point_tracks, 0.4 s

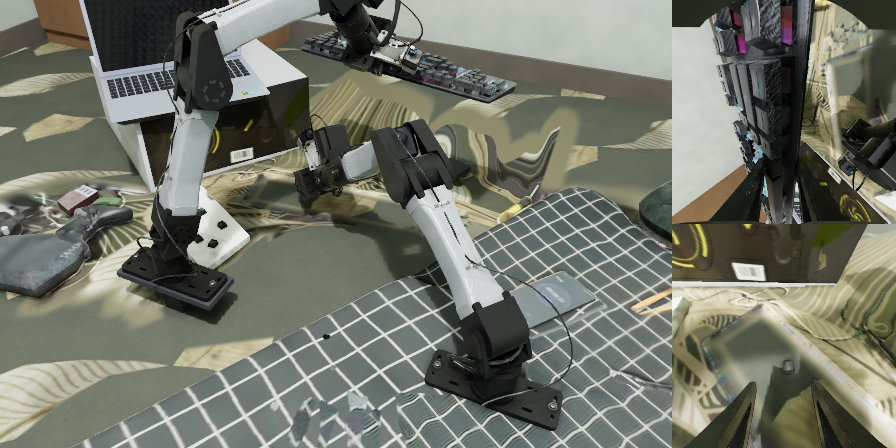R -64 -97 1360, -41 5 91, 86 -32 40, 58. L 88 -315 1135, 39 25 89, -44 90 -6, 34. Camera 822, 0 -78 -62
0: (329.3, 176.6, 1.251)
1: (294.4, 187.8, 1.345)
2: (323.4, 178.3, 1.376)
10: (359.3, 31.1, 1.029)
11: (374.7, 76.5, 1.134)
12: (386.7, 52.3, 1.137)

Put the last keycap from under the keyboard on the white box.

0: (329.8, 175.7, 1.257)
1: (294.7, 186.0, 1.350)
2: (324.0, 176.7, 1.382)
10: (359.4, 31.1, 1.029)
11: (378.5, 68.9, 1.135)
12: (382.9, 60.0, 1.136)
